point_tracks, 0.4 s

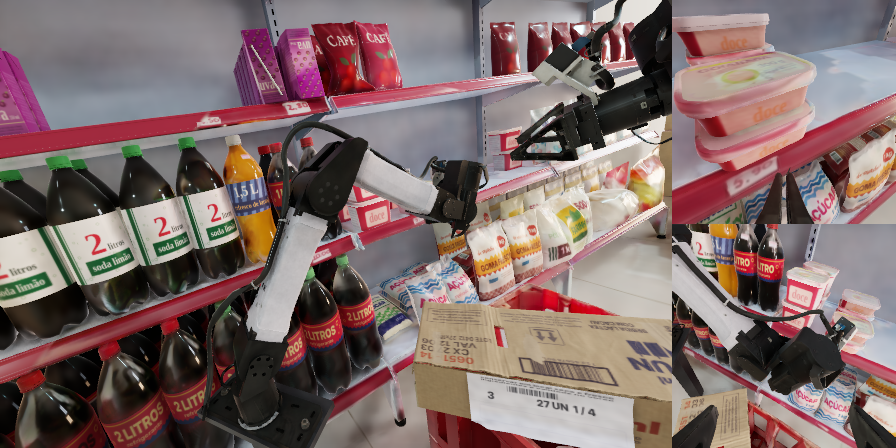R 308 -129 443, -67 22 71, 57 -47 68, 91. L 269 -47 737, 7 -11 99, 99 -14 -8, 2. Camera 813, -19 -94 -28
0: (628.8, 106.4, 0.357)
1: (519.9, 155.1, 0.405)
2: (526.5, 136.6, 0.480)
10: (449.9, 209.4, 0.618)
11: (438.5, 206.4, 0.736)
12: (430.4, 207.5, 0.738)

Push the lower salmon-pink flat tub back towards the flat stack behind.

0: (628.8, 106.3, 0.357)
1: (519.9, 155.1, 0.405)
2: (526.6, 136.5, 0.481)
10: (442.5, 208.4, 0.647)
11: (432.8, 205.7, 0.765)
12: (424.8, 206.8, 0.766)
